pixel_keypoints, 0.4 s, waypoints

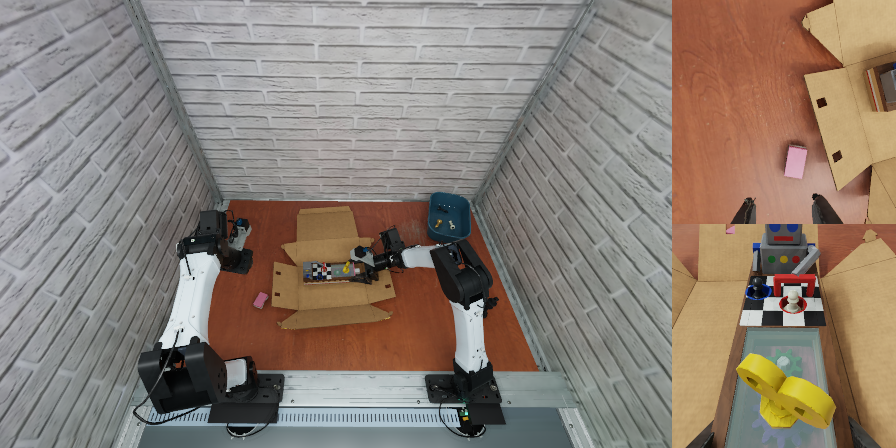R 55 170 978, -90 33 30, -7 -77 64, 68. L -271 115 803, 6 26 96, 98 14 -10, 30. Camera 901, 1 -63 -78

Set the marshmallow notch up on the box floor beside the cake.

R546556502515583505514556497 L391550500418560499400556500
